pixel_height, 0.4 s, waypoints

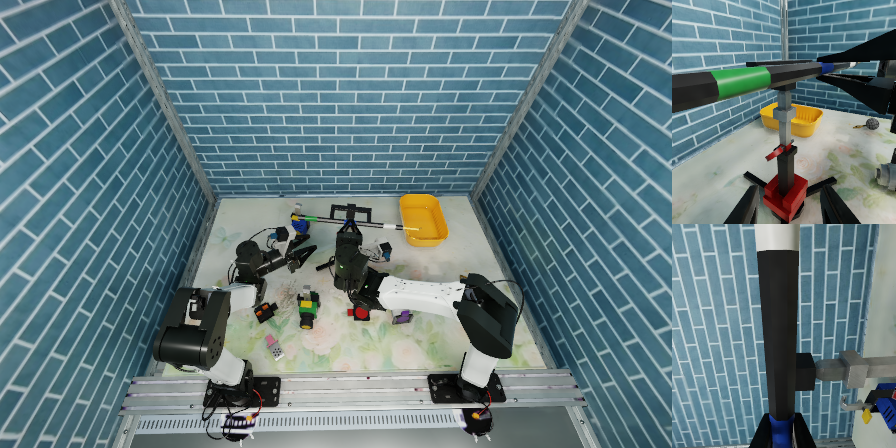R 46 605 496, 10 1 100, -4 100 -1, 14. L -73 671 479, 86 -2 51, 51 0 -86, 43. Camera 877, 1 77 64, 100 -1 0

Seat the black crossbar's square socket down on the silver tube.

R349231240498500498486 L310243206500500500501
